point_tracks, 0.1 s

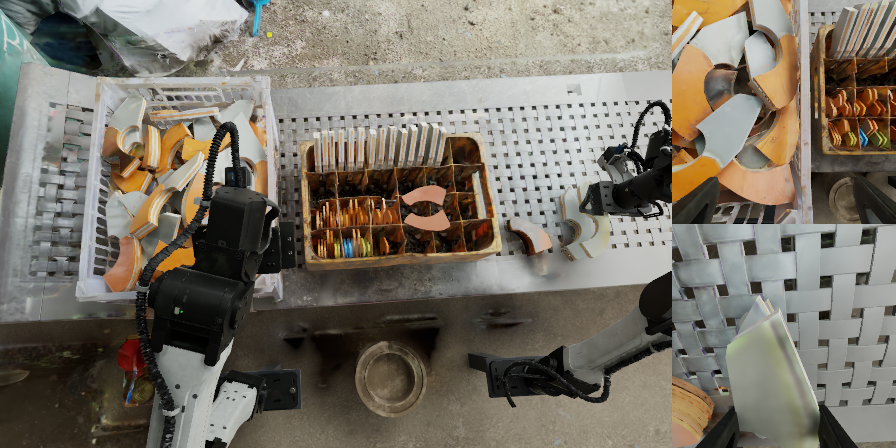R 587 -35 886, -4 24 97, 100 3 3, 55. L -132 16 615, -5 -26 96, 100 -4 4, 94. Camera 914, 2 -24 -97
0: (638.0, 191.5, 0.769)
1: (580.1, 207.8, 0.884)
2: (612.6, 208.9, 0.887)
10: (237.1, 261.2, 0.499)
11: (288.3, 232.8, 0.617)
12: (215.0, 235.8, 0.613)

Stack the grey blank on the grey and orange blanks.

0: (629.4, 195.0, 0.778)
1: (577.1, 209.5, 0.895)
2: (600.6, 208.5, 0.897)
10: (237.0, 261.3, 0.499)
11: (288.2, 232.8, 0.617)
12: (214.8, 235.9, 0.612)
